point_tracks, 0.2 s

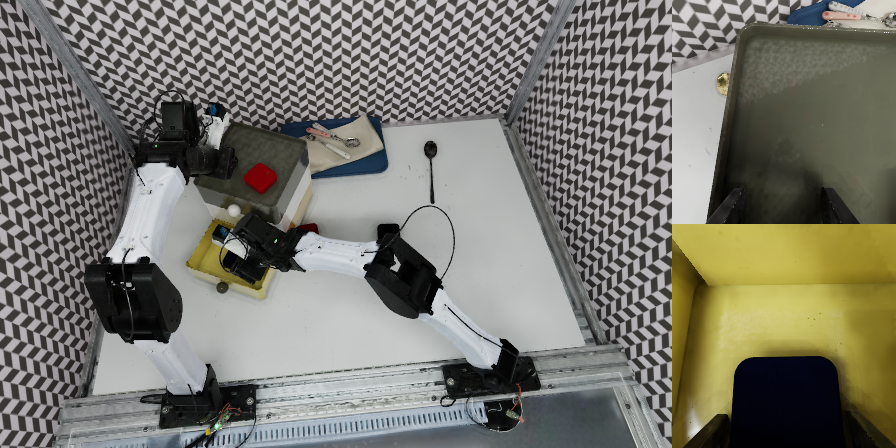R -234 89 1005, -62 18 76, 33 -82 46, 68. L -253 -144 916, 17 -14 98, 96 23 -13, 43. Camera 942, -2 -49 -87
0: (265.1, 253.7, 0.913)
1: (233.7, 275.5, 0.984)
2: (249.3, 244.7, 1.025)
10: (197.5, 159.3, 0.799)
11: (237.1, 163.0, 0.911)
12: (211.3, 157.3, 0.920)

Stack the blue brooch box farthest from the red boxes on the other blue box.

0: (270.6, 243.6, 0.847)
1: (236.5, 267.1, 0.919)
2: (253.5, 234.6, 0.960)
10: (201.1, 165.5, 0.820)
11: (239.4, 173.1, 0.933)
12: (213.8, 167.5, 0.943)
